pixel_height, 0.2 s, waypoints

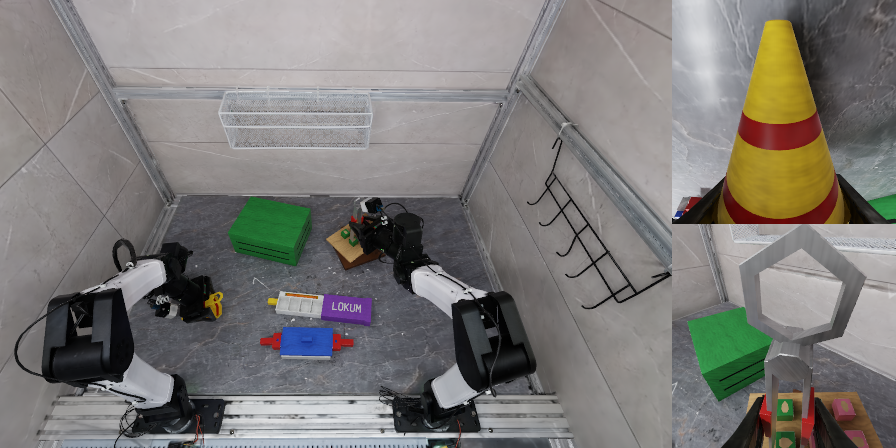R 69 660 570, -61 22 76, 77 -2 63, 31. L -345 837 399, 30 95 7, -24 1 97, 67. Camera 877, 1 76 65, 100 -1 0

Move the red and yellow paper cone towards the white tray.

R358223217500500500497 L213307039503497498489
